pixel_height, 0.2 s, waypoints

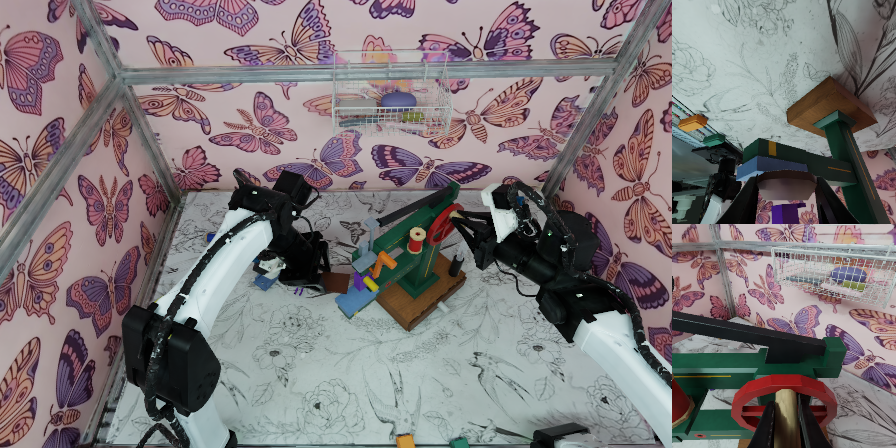R 223 554 465, -62 16 77, 78 -1 63, 15. L -36 659 405, 46 89 -2, 19 -8 98, 41. Camera 880, -1 77 64, 100 2 0

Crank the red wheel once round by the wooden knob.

R460221324498500500492 L323279221500500500489
